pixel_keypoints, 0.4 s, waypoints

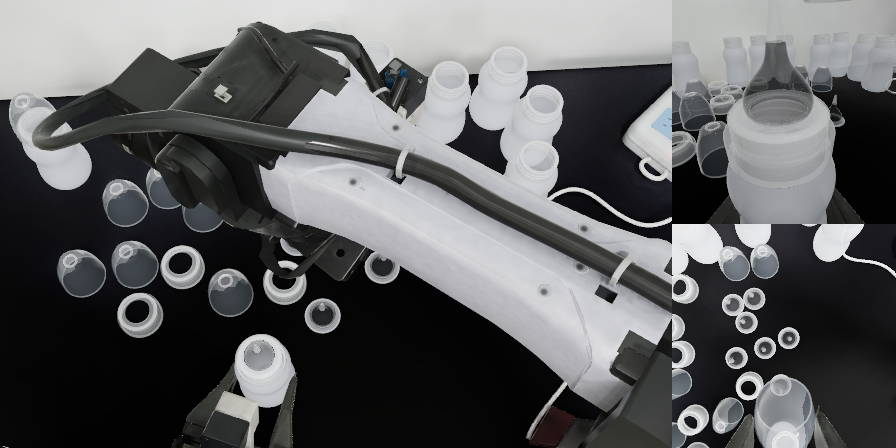R 7 -6 612, 29 10 95, 77 57 -29, 34. L -67 144 703, 31 -84 44, 95 29 -11, 48. Camera 745, 0 -40 -92

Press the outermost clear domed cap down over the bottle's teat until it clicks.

R378633401403597421455627435 L378896500455750501398721499
